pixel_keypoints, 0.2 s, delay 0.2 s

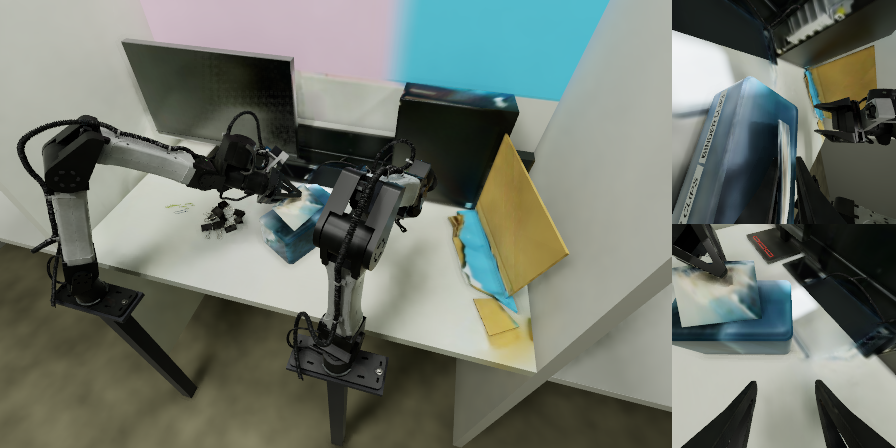R 62 -35 912, -53 4 84, 71 -52 47, 59. L -107 -78 931, 88 24 41, 47 -27 -84, 17. Camera 767, 0 -67 -74

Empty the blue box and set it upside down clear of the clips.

R554476503512494500535469505 L408432529454446519450455526
